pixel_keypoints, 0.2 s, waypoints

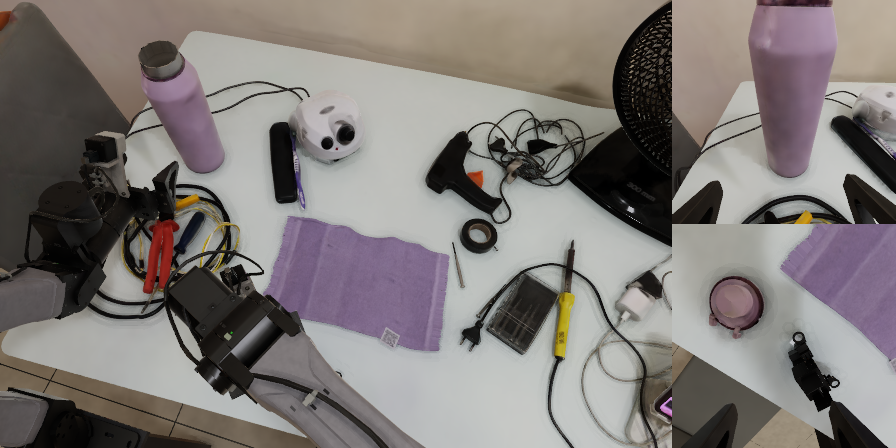R -92 181 629, -4 29 96, 91 -38 15, 67. L -314 -100 752, 21 -75 62, 98 18 -12, 91. Camera 772, 0 -46 -89

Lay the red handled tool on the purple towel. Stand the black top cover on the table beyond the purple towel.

R442698496417687509482700489 L267510487343458509283443521
